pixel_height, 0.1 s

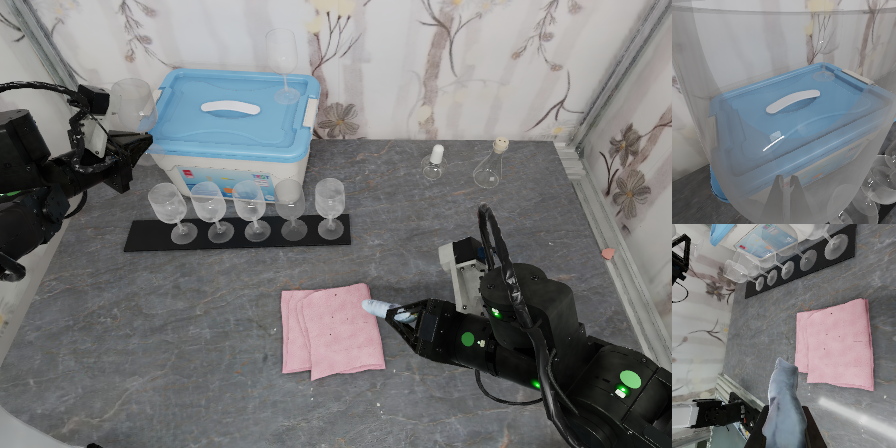R 80 508 211, -67 56 48, 69 72 11, 21. L -317 466 503, 48 27 84, 84 12 -52, 7. Camera 712, -1 81 58, 100 1 0

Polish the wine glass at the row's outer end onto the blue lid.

R399311221505500505479 L171095265505499488493
